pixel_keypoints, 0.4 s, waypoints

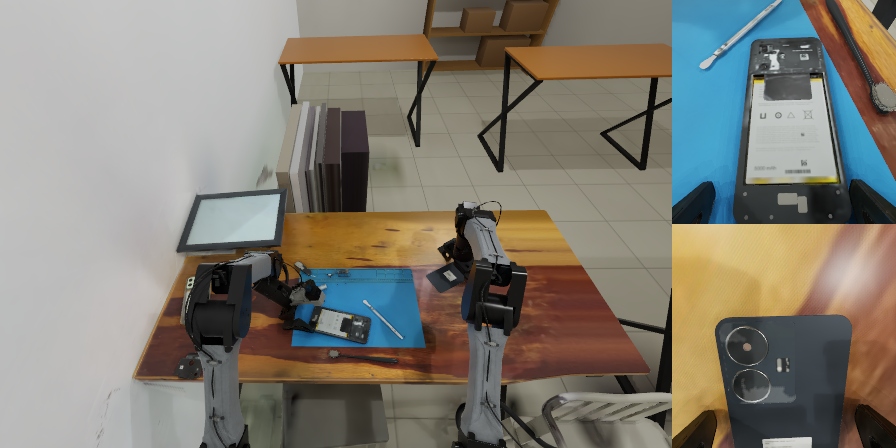R 386 143 974, 16 63 76, 45 64 -63, 92. L -57 255 873, 76 56 31, -27 72 -65, 92. Camera 823, -3 -69 -72

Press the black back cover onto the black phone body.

R628537500610551500635590499 L445607499472667498485614500
